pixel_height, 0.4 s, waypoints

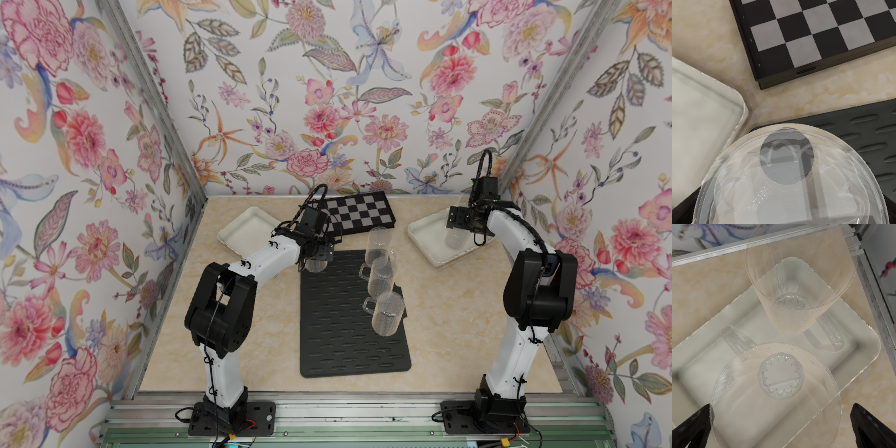R 419 772 638, 15 83 53, 96 -1 -26, 91. L -67 797 561, 8 83 55, 99 -1 -13, 91. Camera 901, 0 77 64, 100 0 0

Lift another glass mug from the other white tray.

R463222110504498500458 L311245169511486458501
